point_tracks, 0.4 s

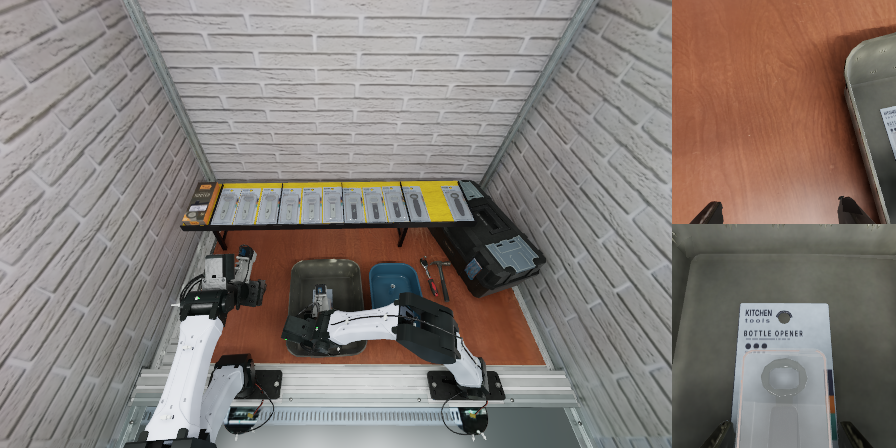R -43 286 871, -2 -5 100, 100 -4 2, 60. L -241 180 782, 10 8 99, 98 14 -11, 60. Camera 886, 1 -63 -78
0: (321.3, 329.2, 0.751)
1: (310.1, 313.5, 0.870)
2: (335.0, 312.4, 0.872)
10: (232.3, 293.7, 0.663)
11: (265.5, 288.7, 0.777)
12: (239.3, 284.1, 0.786)

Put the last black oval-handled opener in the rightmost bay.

0: (321.0, 329.5, 0.754)
1: (310.7, 313.8, 0.873)
2: (333.9, 312.8, 0.874)
10: (232.3, 293.7, 0.663)
11: (265.5, 288.6, 0.777)
12: (239.4, 284.1, 0.786)
